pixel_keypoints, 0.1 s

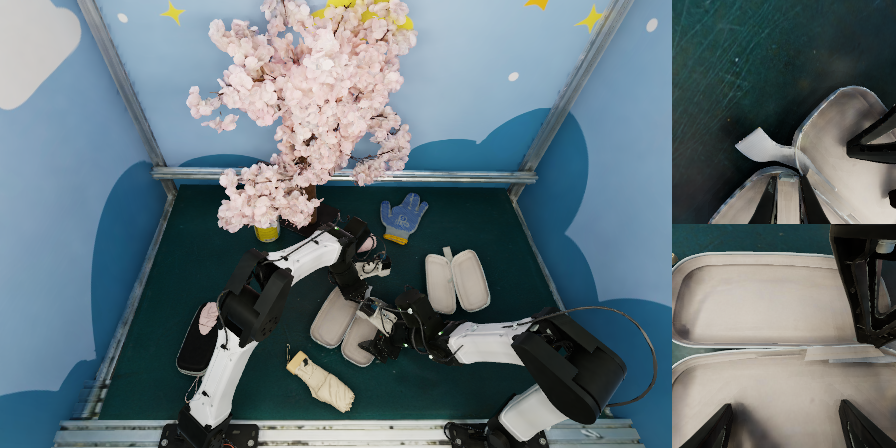R 84 270 908, -66 18 73, 46 -67 58, 79. L 59 193 957, 33 68 65, 35 56 -76, 14. Camera 891, 3 -63 -78

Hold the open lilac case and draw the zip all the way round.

R575675505530702504547649510 L502566486521613487517603482
